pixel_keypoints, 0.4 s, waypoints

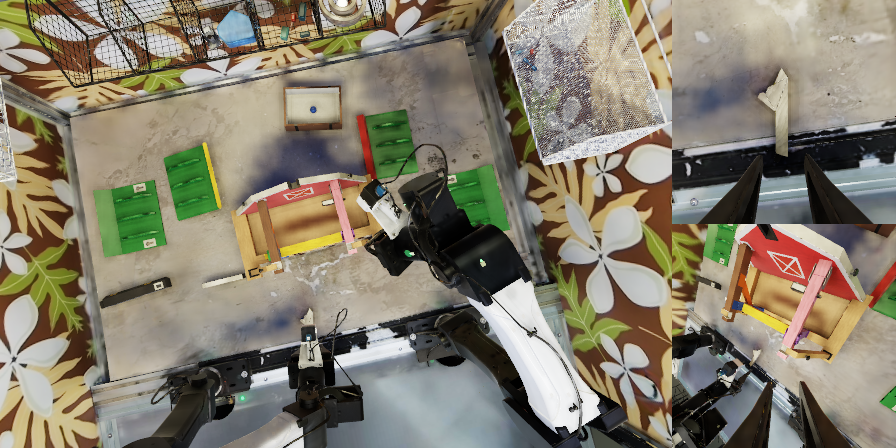R 72 35 614, -50 5 87, 70 -56 44, 26. L -59 308 808, -6 -27 96, 100 -6 5, 43. Camera 867, 0 -8 -100

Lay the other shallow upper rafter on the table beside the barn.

R585528500532538502545518498 L475732528490678524461681524
